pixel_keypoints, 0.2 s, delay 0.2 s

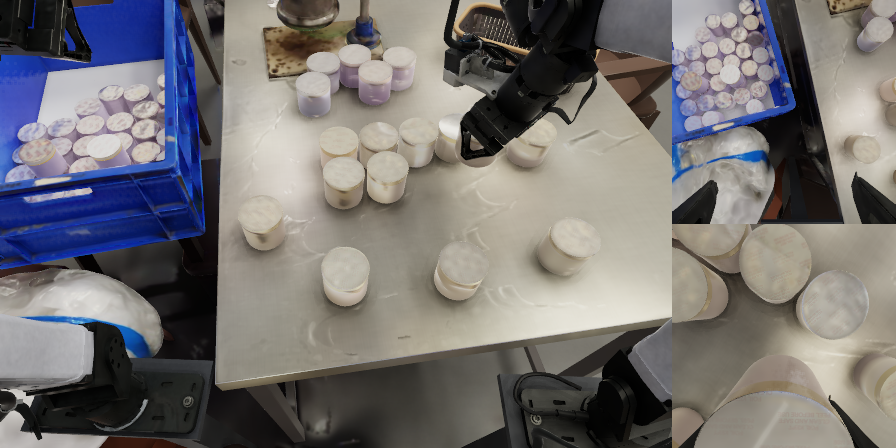R 215 -123 613, -15 33 93, 75 -57 33, 65. L -309 -179 431, 4 6 100, 100 5 -4, 92. Camera 565, -3 -55 -83

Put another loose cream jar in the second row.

R649335584598435554623391564 L110135500
